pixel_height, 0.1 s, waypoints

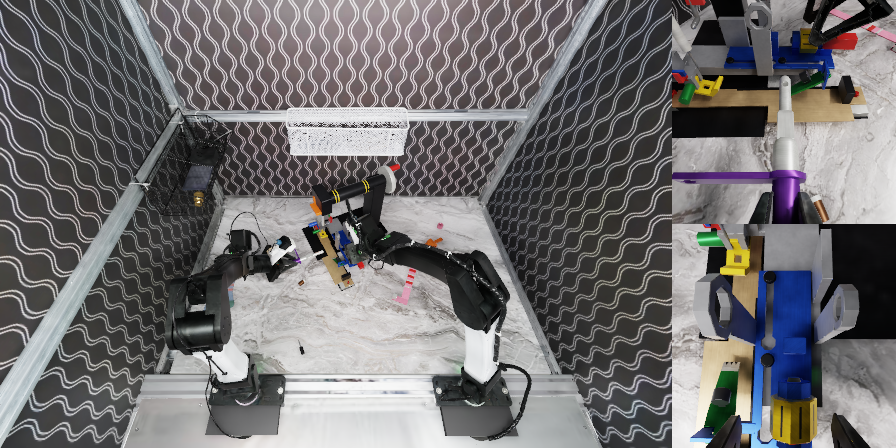R 61 805 534, -30 81 51, 90 6 44, 54. L -145 794 480, 76 53 37, 43 2 -90, 16. Camera 900, 0 78 63, 100 0 0

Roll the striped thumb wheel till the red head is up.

R354247110490495528486 L292262107499500501484
